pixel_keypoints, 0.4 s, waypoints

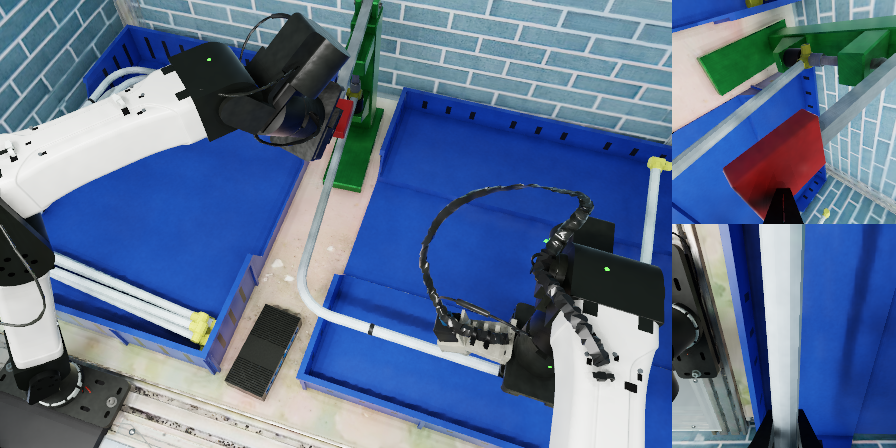R 221 185 617, 2 55 83, 33 -79 51, 13. L -7 -147 716, 37 -13 92, 40 -87 -28, 0. Camera 800, -1 -52 -85

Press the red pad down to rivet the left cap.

R716673493680735502683711491 L437315404489285402483307409
